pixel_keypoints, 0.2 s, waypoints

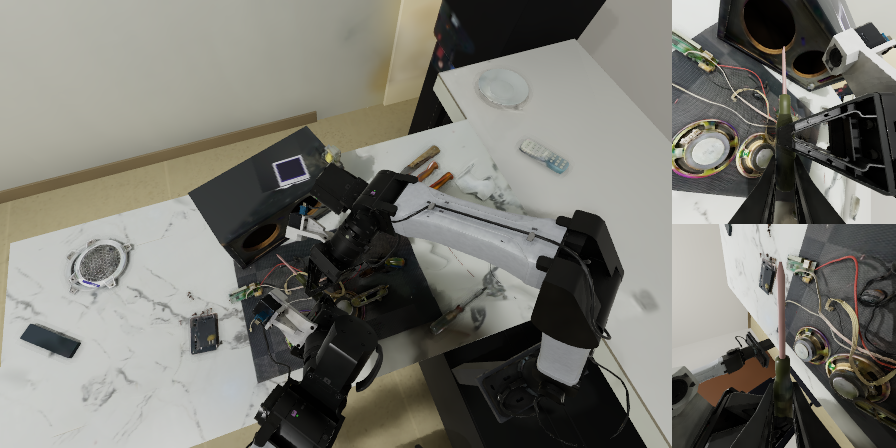R -39 116 590, -54 76 36, 48 -8 88, 19. L -22 140 578, -4 -41 91, 55 -77 -33, 18. Camera 720, 0 -41 -91

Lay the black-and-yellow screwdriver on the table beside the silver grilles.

R515523498469603479488589519 L488697498490611502484623493
